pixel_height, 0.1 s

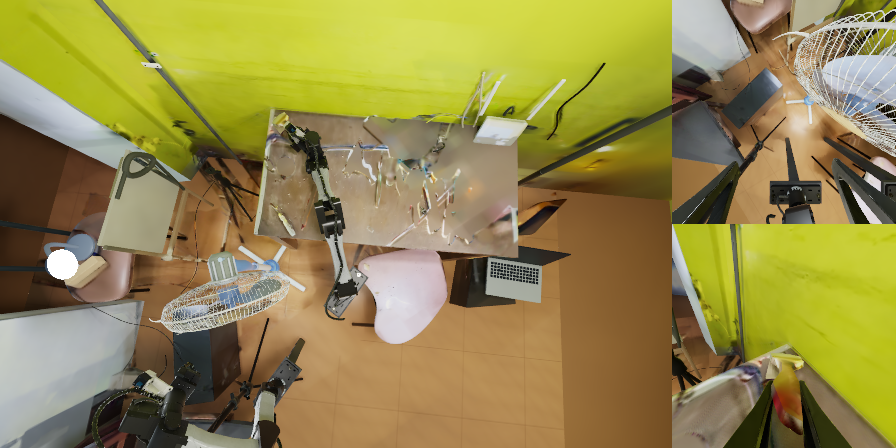R -201 1135 614, -65 20 73, 70 -22 68, 26. L -485 946 -316, -36 90 26, 58 0 81, 93. Camera 1254, 0 98 17, 100 0 0

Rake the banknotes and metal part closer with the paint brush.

R288131139498501496496 L180379309
